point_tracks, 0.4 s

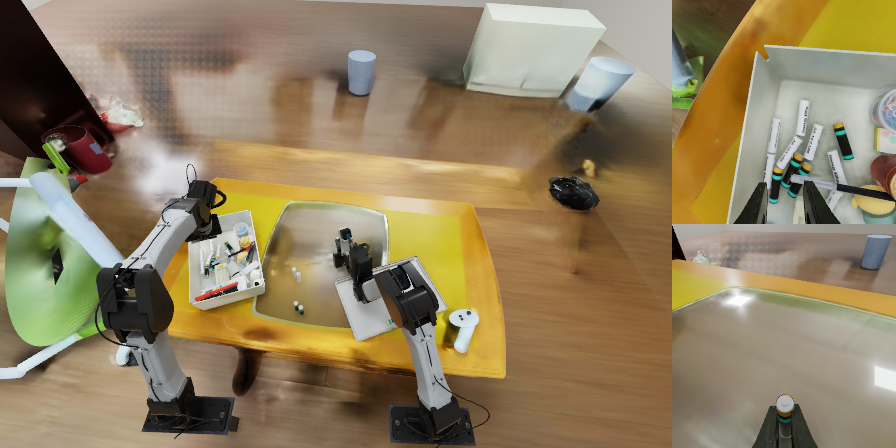R 9 65 1034, -39 -57 73, 92 -30 26, 10. L -425 33 904, -39 26 88, 86 -24 45, 25. Camera 887, 2 -62 -79
0: (352.7, 263.9, 0.947)
1: (334.8, 243.1, 1.030)
2: (342.3, 240.5, 1.038)
10: (200.9, 224.6, 0.798)
11: (209.7, 232.7, 0.914)
12: (194.6, 236.3, 0.894)

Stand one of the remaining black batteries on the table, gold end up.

0: (352.7, 263.9, 0.947)
1: (329.2, 245.0, 1.025)
2: (347.9, 238.6, 1.044)
10: (200.8, 224.6, 0.798)
11: (209.5, 232.7, 0.914)
12: (194.7, 236.2, 0.894)
